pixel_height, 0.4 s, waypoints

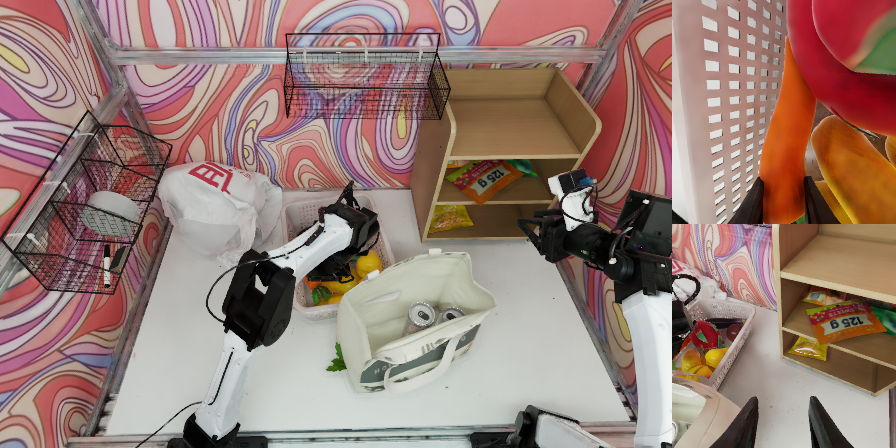R 360 533 458, -39 43 81, 90 1 43, 34. L -58 787 495, -42 90 12, 89 38 25, 26. Camera 872, -1 76 65, 100 1 0

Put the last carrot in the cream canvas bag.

R532220339500500500501 L321253225514544479487
